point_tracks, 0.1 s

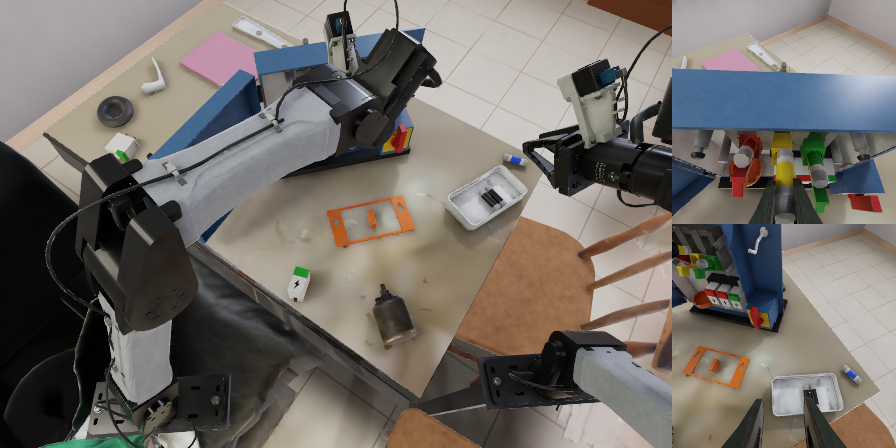R 285 -112 565, -41 -37 83, 87 -42 24, 30. L 3 -207 631, -20 -48 85, 97 -24 10, 14. Camera 693, 2 -47 -88
0: (625.3, 165.3, 0.465)
1: (525.5, 151.1, 0.559)
2: (552.3, 137.8, 0.571)
10: (356.8, 110.7, 0.528)
11: (348.3, 90.2, 0.632)
12: (327.5, 94.6, 0.629)

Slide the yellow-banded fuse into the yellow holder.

0: (625.3, 165.3, 0.465)
1: (525.4, 151.0, 0.559)
2: (552.3, 137.7, 0.571)
10: (356.8, 119.0, 0.543)
11: (343.2, 100.8, 0.648)
12: (331.1, 102.8, 0.645)
